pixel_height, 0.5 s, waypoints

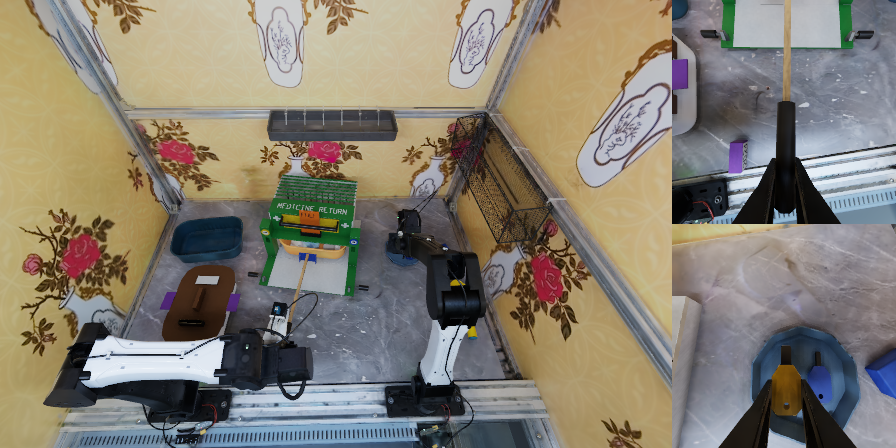R 232 839 610, 6 81 58, 99 1 -12, 29. L -128 745 226, 8 86 50, 99 0 -14, 18. Camera 895, 1 77 64, 100 -1 0

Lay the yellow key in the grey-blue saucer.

R397250018498501499471 L282348150500500500482
